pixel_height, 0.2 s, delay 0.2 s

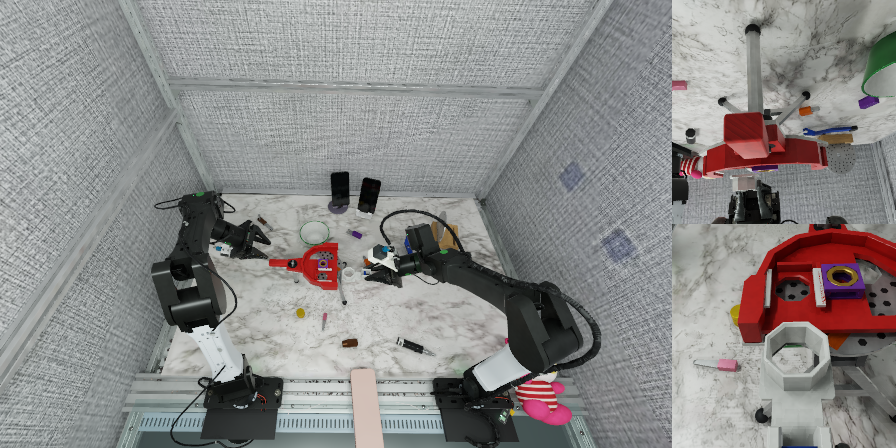R 114 734 389, -87 49 2, 2 0 100, 26. L -193 699 447, 69 72 6, 2 -10 100, 43. Camera 882, 2 79 62, 100 -2 0

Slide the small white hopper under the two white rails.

R369274148500500500474 L266254182490501498499
